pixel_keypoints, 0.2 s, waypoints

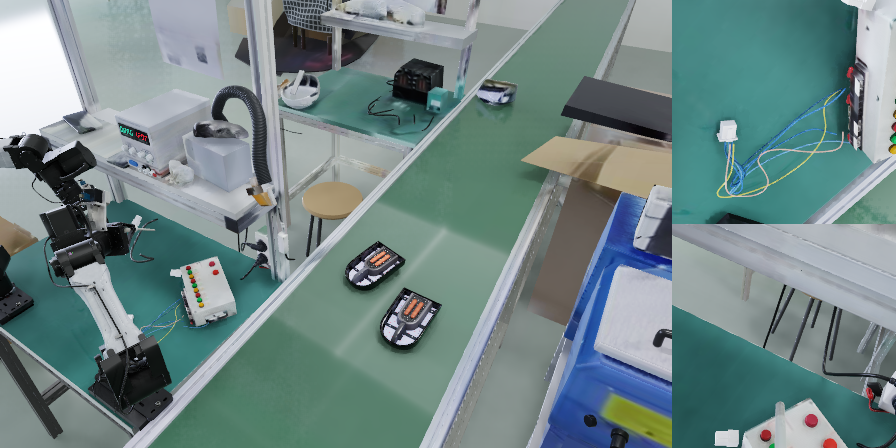R -483 12 1125, 19 -30 94, 97 -6 -22, 24. L -630 9 1287, 41 79 45, 89 -45 -1, 47. Camera 1018, 1 -80 -60

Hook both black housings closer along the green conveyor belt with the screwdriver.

R245527502277505500285503505 L234449500276495500251514500
